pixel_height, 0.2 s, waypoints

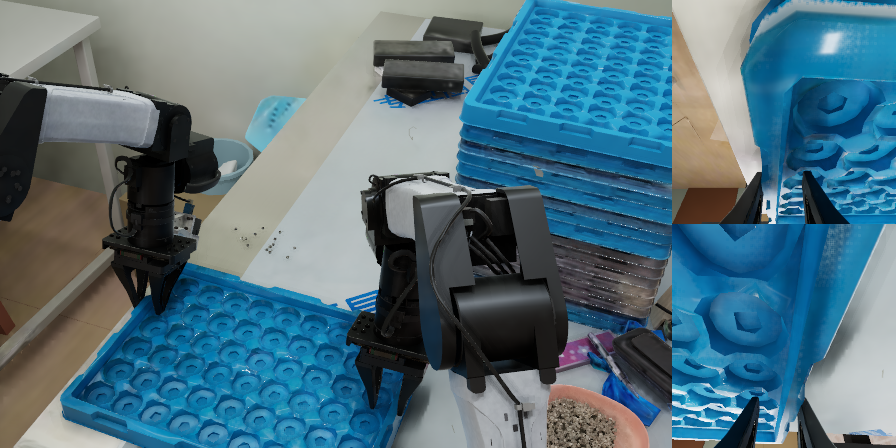R 60 696 570, -11 96 -27, 95 1 -32, 30. L -245 699 735, -10 95 -30, 94 -1 -33, 30. Camera 727, 0 61 79, 100 0 0

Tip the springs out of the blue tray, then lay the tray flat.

R395400030501502497501 L143304028497502503501
